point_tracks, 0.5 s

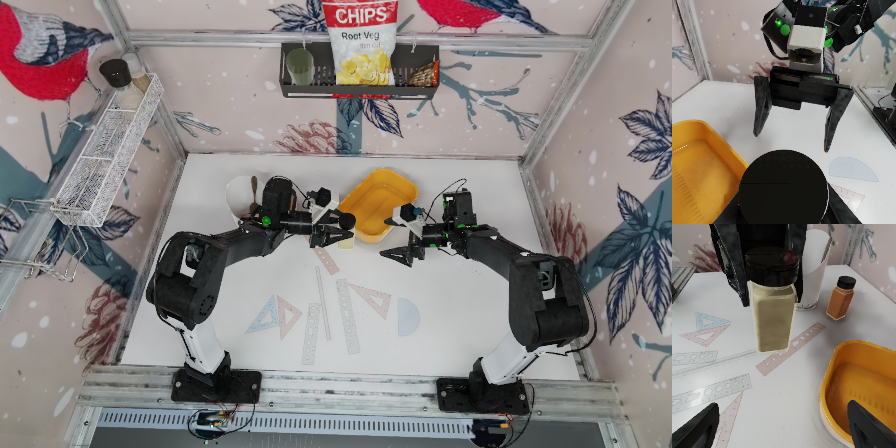R 128 32 956, -91 6 40, 18 -82 54, 89. L 27 5 932, 98 8 15, 3 80 -60, 41. Camera 969, -1 -55 -83
0: (436.8, 234.6, 0.908)
1: (385.0, 256.0, 0.927)
2: (389.8, 219.0, 0.985)
10: (297.7, 222.1, 0.913)
11: (347.9, 236.5, 0.913)
12: (346.8, 216.2, 0.950)

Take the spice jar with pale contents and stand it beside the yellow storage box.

0: (435.4, 235.2, 0.906)
1: (384.2, 258.3, 0.919)
2: (387.1, 221.2, 0.980)
10: (301.3, 216.0, 0.910)
11: (350.7, 228.6, 0.911)
12: (351.5, 221.7, 0.923)
